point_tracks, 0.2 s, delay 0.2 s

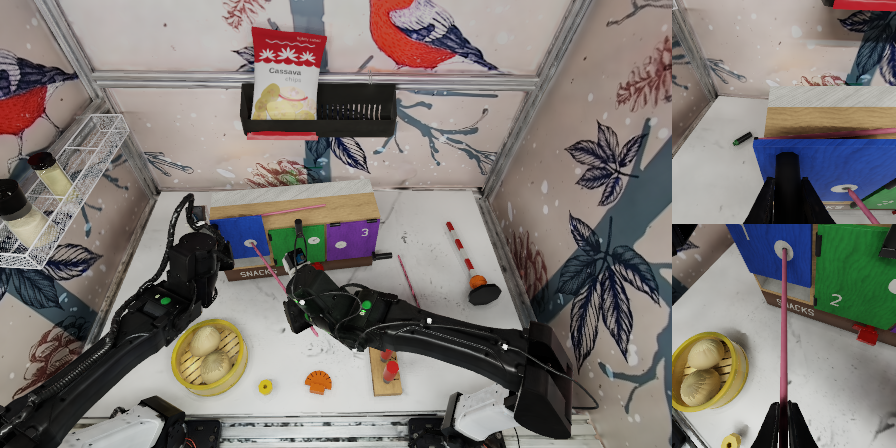R -89 158 734, -53 0 85, 81 -31 50, 5. L -273 27 774, -14 -51 85, 99 -9 11, 17. Camera 883, 2 -63 -77
0: (321.6, 311.1, 0.632)
1: (288.6, 301.5, 0.727)
2: (298.8, 296.5, 0.740)
10: (203.5, 269.5, 0.671)
11: (221.9, 235.4, 0.776)
12: (204.9, 237.0, 0.772)

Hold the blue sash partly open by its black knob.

0: (318.0, 308.0, 0.641)
1: (287.0, 298.6, 0.738)
2: (295.2, 294.7, 0.748)
10: (204.2, 270.0, 0.675)
11: (218.5, 236.3, 0.778)
12: (209.3, 237.2, 0.776)
